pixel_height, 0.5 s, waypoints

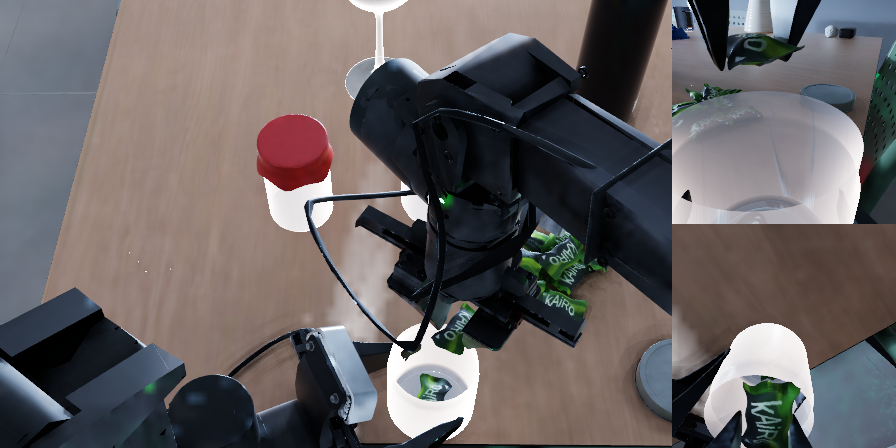R 61 594 330, 0 100 1, 80 1 -60, 22. L 39 669 317, 92 3 39, 39 1 -92, 69. Camera 705, -4 81 59, 100 5 0

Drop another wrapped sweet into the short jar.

R431357098500502501494 L425388036500500500459
